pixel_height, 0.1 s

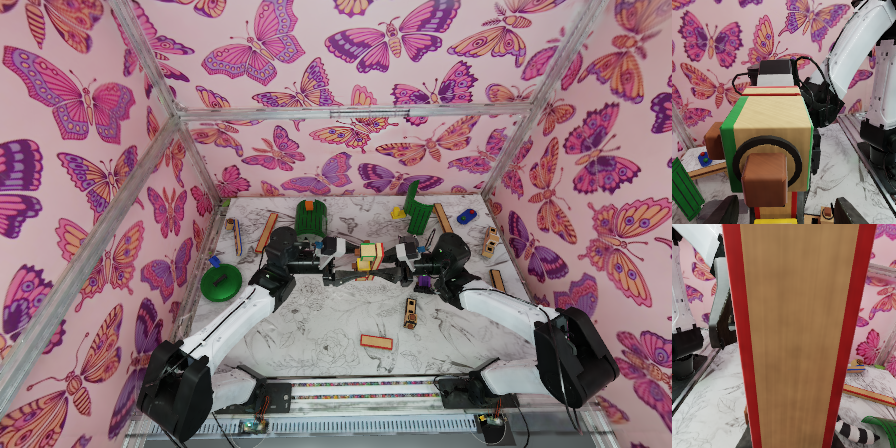R 86 617 357, -100 -2 -3, -2 -19 98, 31. L 52 569 339, 100 0 -1, -1 20 -98, 56. Camera 888, -1 78 62, 100 1 0

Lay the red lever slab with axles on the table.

R373265271500500500469 L366259319499497501499
